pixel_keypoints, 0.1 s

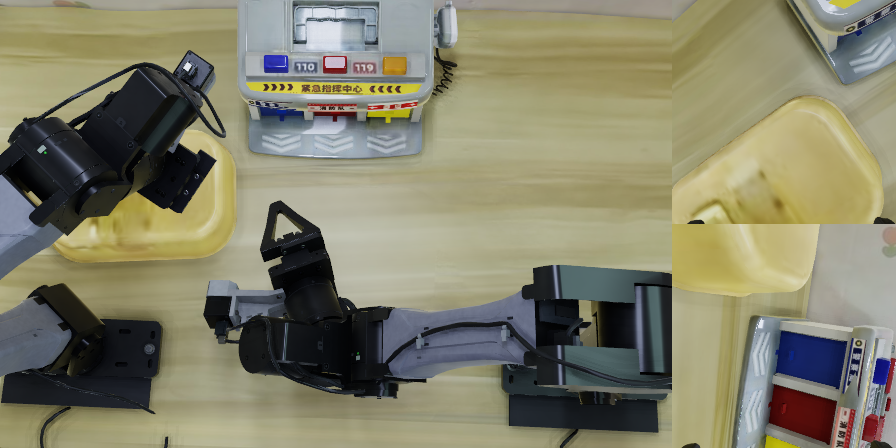R -60 10 978, -32 -74 59, -14 -58 -80, 77. L -187 -86 914, 8 -22 97, 83 56 6, 78. Camera 1053, 0 -24 -97

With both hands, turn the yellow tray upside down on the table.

done
